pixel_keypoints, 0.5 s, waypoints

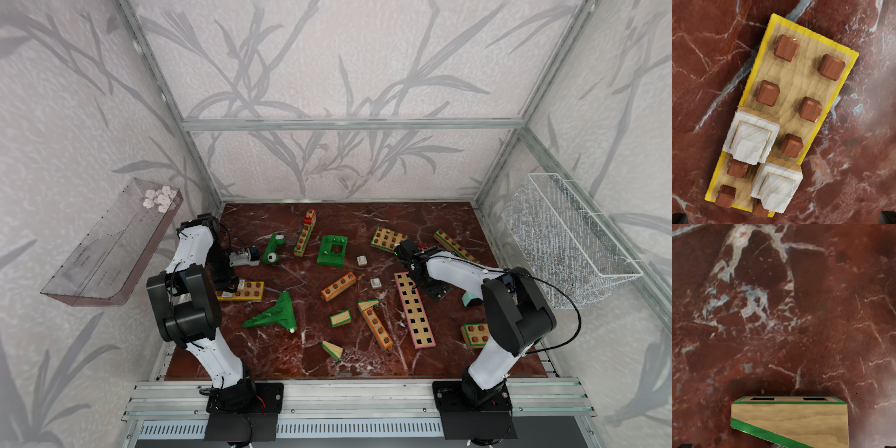R 324 193 910, 50 31 81, 50 66 -56, 84. L -334 176 876, 7 66 75, 39 67 -63, 83. Camera 886, -1 -64 -77

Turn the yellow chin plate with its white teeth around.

R588578500587570497607603503 L381558541394610536402564540
